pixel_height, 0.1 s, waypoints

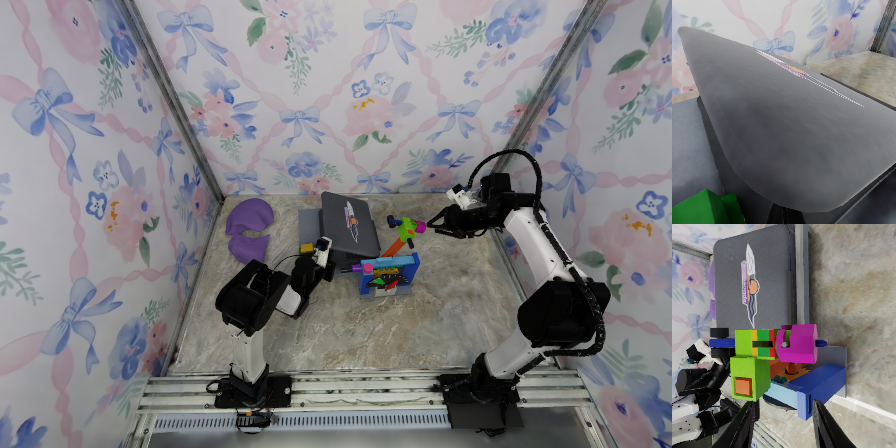R 292 650 503, -65 69 32, 74 67 6, 43. L -19 809 513, 46 25 85, 88 0 -48, 0. Camera 900, 0 78 62, 100 0 0

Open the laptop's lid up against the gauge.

R435227252499500499501 L328252096499500500500
